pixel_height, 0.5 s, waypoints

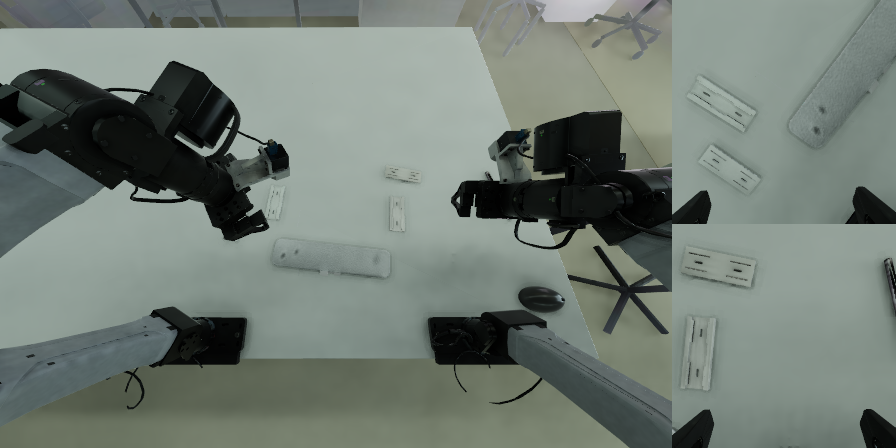R 301 405 211, 1 89 46, 100 0 -2, 94. L -159 370 178, 20 97 14, 49 2 -87, 91. Camera 558, 0 93 36, 100 0 0

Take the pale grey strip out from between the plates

R478200153501501499501 L237202214502497494501
